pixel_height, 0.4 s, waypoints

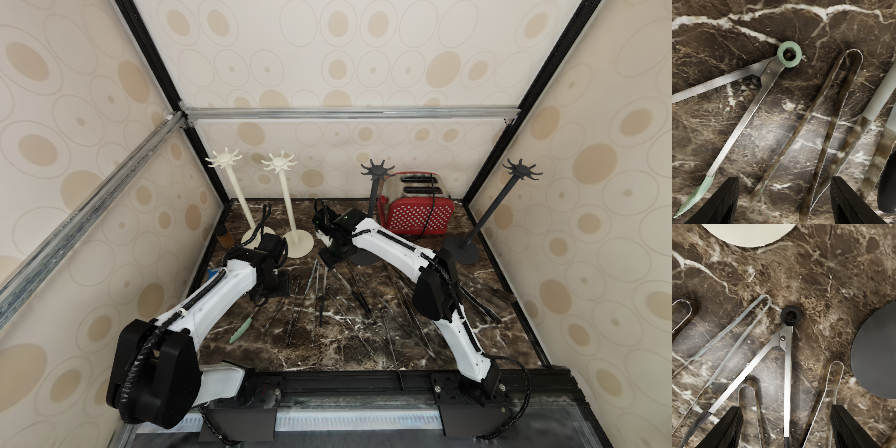R 3 689 412, -13 98 16, 80 1 61, 63. L -188 697 300, -3 99 14, 99 1 15, 64. Camera 795, 1 77 64, 100 -1 0

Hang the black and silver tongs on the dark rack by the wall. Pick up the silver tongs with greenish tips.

R336263094496500496501 L275294097497499499499
